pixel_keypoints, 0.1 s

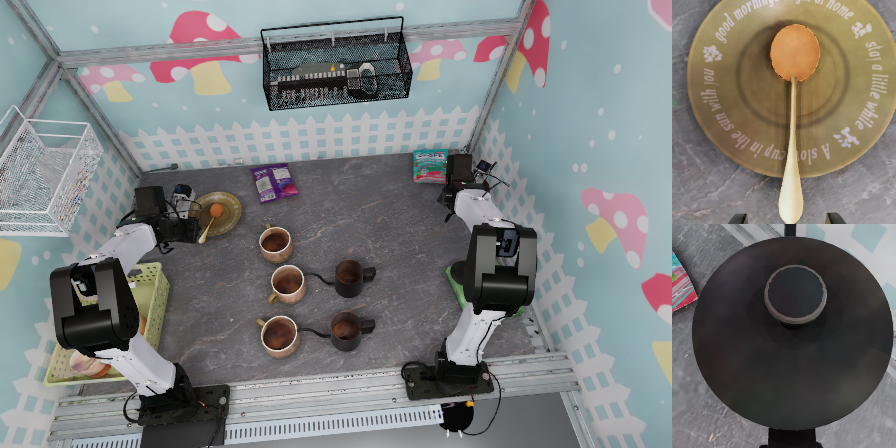R 356 -59 1006, 42 1 91, 76 54 -36, 17. L -399 10 1007, 9 -3 100, 99 13 -9, 35. Camera 933, -2 -55 -84

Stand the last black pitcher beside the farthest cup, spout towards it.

R622465504624466500629471506 L334508500368507499348503500
